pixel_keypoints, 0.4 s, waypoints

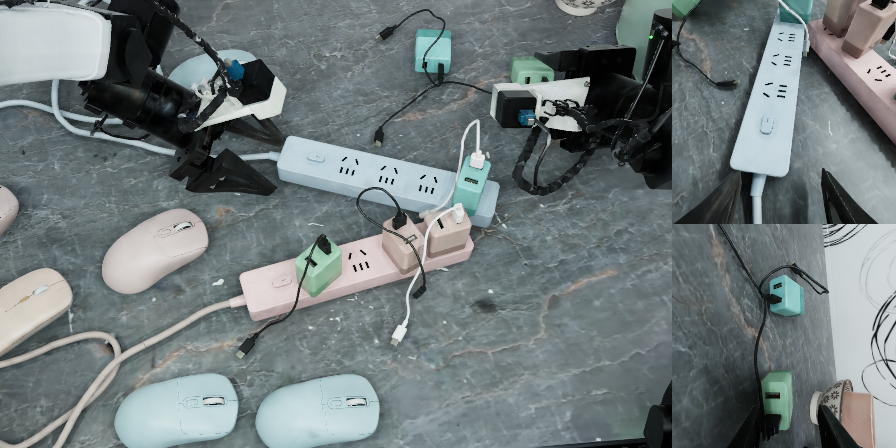R 221 -156 855, -45 -40 80, 5 -90 -42, 39. L -72 -65 841, 81 40 42, -15 84 -51, 63. Camera 724, 0 -50 -87

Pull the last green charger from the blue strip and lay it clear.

R761323443665358447674258461 L376322482463460497476358498
